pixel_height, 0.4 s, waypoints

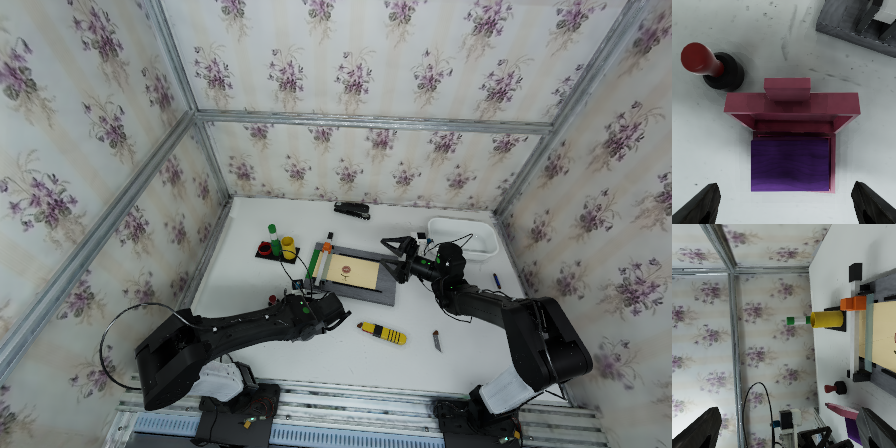R 152 692 484, -85 12 52, 10 99 -7, 88. L -96 816 326, -17 89 42, 98 10 20, 88. Camera 889, 1 76 65, 100 -1 0

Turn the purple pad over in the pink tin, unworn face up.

R385253197500500500501 L300326031509503490501
